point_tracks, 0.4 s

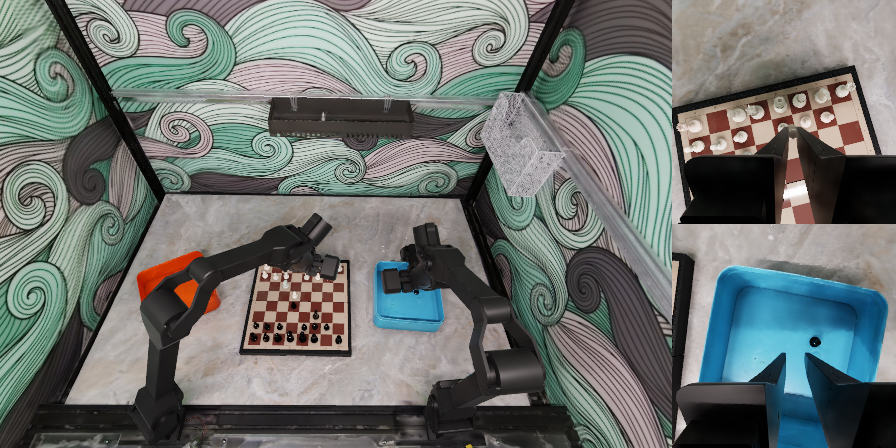R 206 166 899, -6 36 93, 99 -7 9, 17. L -80 119 920, 8 29 95, 97 20 -15, 6. Camera 867, 2 -65 -76
0: (425.1, 275.2, 0.787)
1: (404.7, 285.2, 0.897)
2: (417.9, 284.1, 0.900)
10: (299.5, 258.5, 0.805)
11: (312.0, 267.5, 0.918)
12: (303.3, 265.5, 0.922)

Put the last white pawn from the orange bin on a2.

0: (432.8, 276.9, 0.823)
1: (413.4, 285.8, 0.935)
2: (426.9, 285.9, 0.935)
10: (332.6, 260.6, 0.820)
11: (341.5, 269.8, 0.931)
12: (334.9, 267.7, 0.935)
